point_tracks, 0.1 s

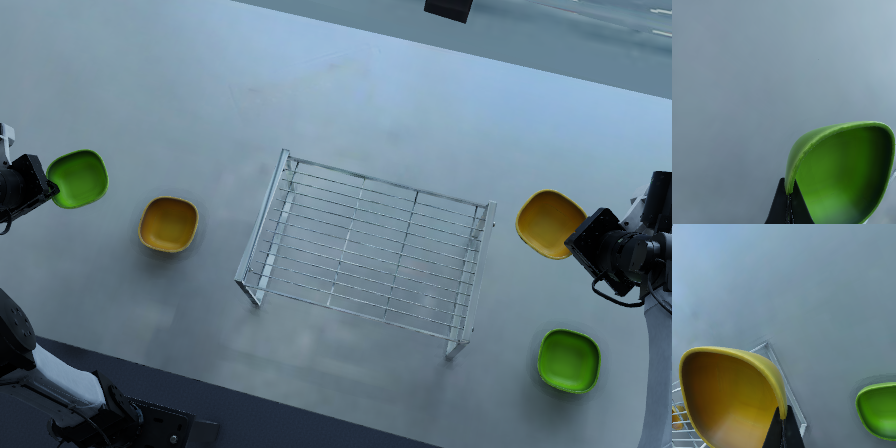R 337 29 903, -16 -8 98, 69 71 17, 2. L -450 -54 1029, 27 -3 96, 85 -46 -25, 2. Camera 1057, 0 -32 -95
0: (630.6, 256.1, 0.784)
1: (573.4, 239.2, 0.901)
2: (583.4, 250.4, 0.904)
10: (-7.1, 188.3, 0.914)
11: (56.9, 186.6, 1.027)
12: (46.5, 193.2, 1.032)

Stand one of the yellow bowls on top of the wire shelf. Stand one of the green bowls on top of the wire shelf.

0: (630.9, 253.6, 0.768)
1: (571.2, 236.6, 0.883)
2: (580.7, 246.4, 0.887)
10: (-7.1, 188.3, 0.914)
11: (56.4, 186.9, 1.027)
12: (47.0, 192.9, 1.032)
